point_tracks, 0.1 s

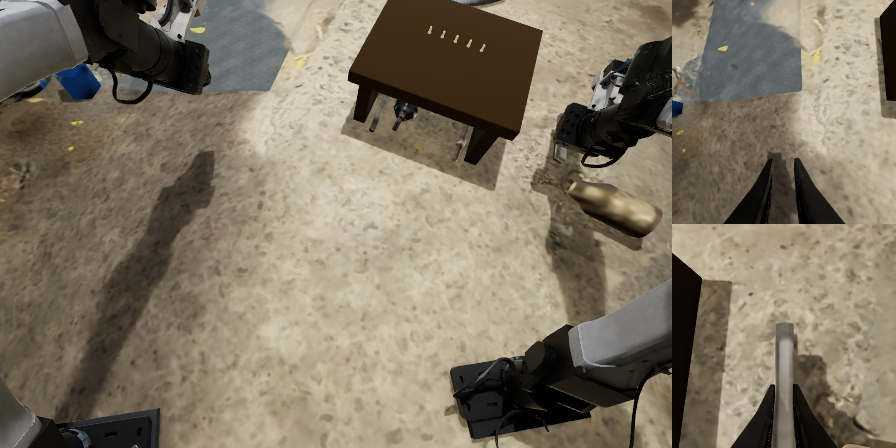R 438 -163 651, 13 -10 99, 93 36 -9, 20. L -222 -237 551, 10 -17 98, 96 28 -4, 23. Camera 745, 7 -40 -92
0: (607.2, 127.0, 0.533)
1: (555.8, 134.6, 0.653)
2: (576.6, 141.7, 0.650)
10: (151.9, 52.7, 0.434)
11: (211.1, 80.1, 0.550)
12: (185.7, 72.9, 0.552)

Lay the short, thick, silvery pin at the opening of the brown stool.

0: (614.9, 120.7, 0.517)
1: (567.2, 129.2, 0.636)
2: (577.8, 133.0, 0.634)
10: (151.7, 52.7, 0.433)
11: (211.2, 80.1, 0.550)
12: (185.4, 72.8, 0.552)
